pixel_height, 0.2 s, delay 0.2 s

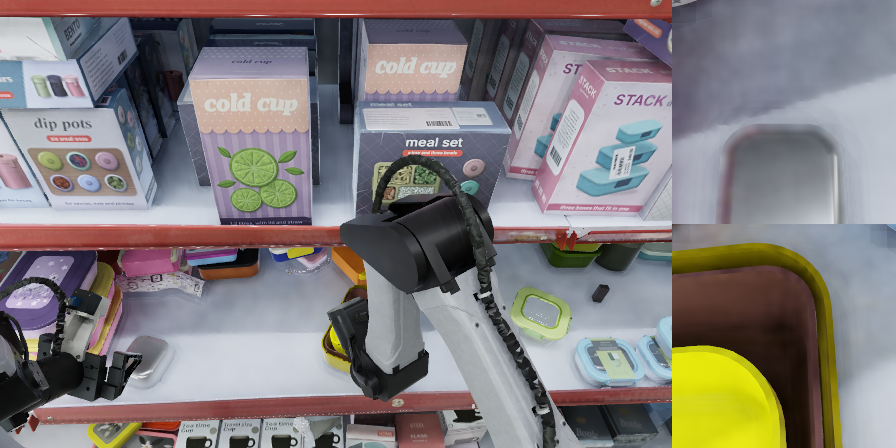R 99 705 457, 23 65 73, 90 14 -41, 4. L -352 633 375, 19 66 72, 97 0 -26, 93. Camera 757, 1 68 73, 100 -1 0

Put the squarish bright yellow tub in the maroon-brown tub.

R384336072497502509513 L131361049502488500501
